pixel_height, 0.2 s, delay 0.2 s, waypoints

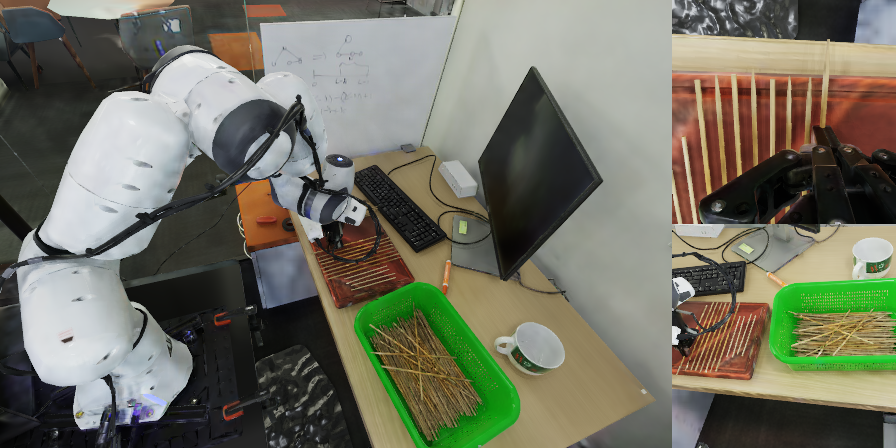R 30 823 646, -3 100 -1, -37 0 93, 3. Camera 875, 4 74 67, 100 -6 0

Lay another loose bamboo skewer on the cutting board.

R330247046502502497497
